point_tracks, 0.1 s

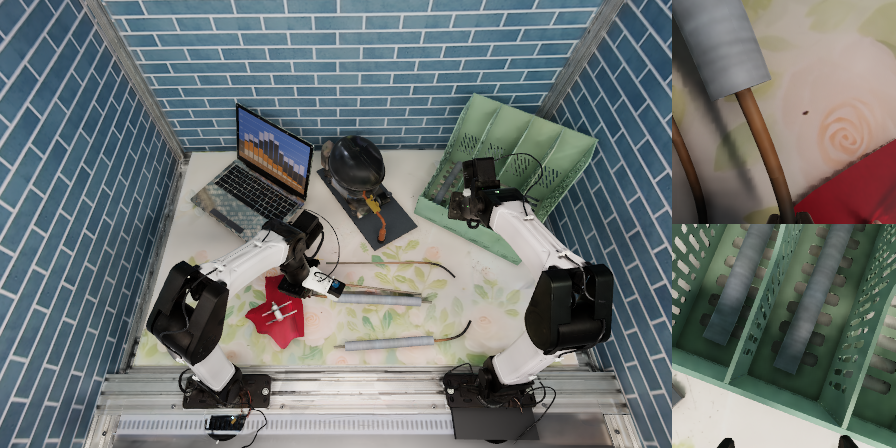R 339 -40 938, 15 0 99, 98 15 -15, 46. L -71 174 907, 20 63 75, -41 75 -52, 5. Camera 935, -2 -51 -86
0: (475.3, 206.9, 0.819)
1: (451.8, 207.2, 0.942)
2: (477.4, 210.8, 0.933)
10: (294.6, 266.7, 0.817)
11: (305.9, 296.3, 0.901)
12: (310.3, 288.0, 0.914)

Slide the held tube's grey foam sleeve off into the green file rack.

0: (471.1, 217.1, 0.784)
1: (436.6, 219.3, 0.901)
2: (461.9, 213.6, 0.906)
10: (274.1, 249.9, 0.808)
11: (288.8, 280.3, 0.893)
12: (293.1, 273.8, 0.902)
